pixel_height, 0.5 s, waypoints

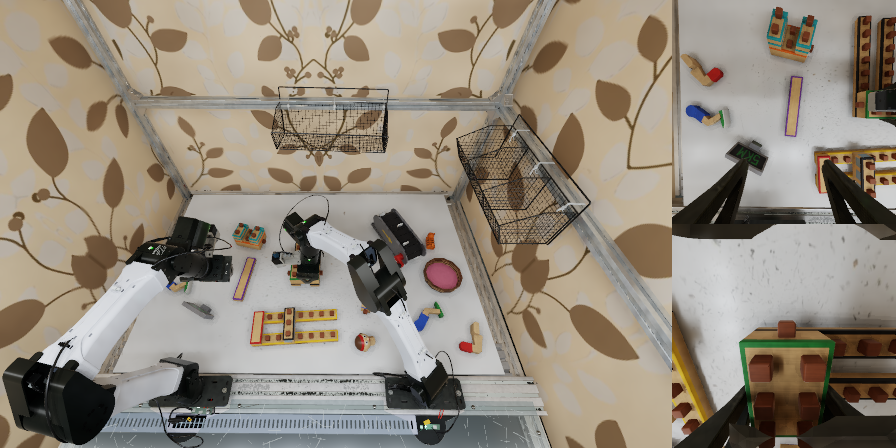R -97 826 457, -13 99 -1, 0 1 100, 63. L -338 687 386, 0 91 41, 100 0 -1, 80. Camera 867, 0 78 63, 100 0 0

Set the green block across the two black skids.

R308271048502500500475 L216271180500500500499
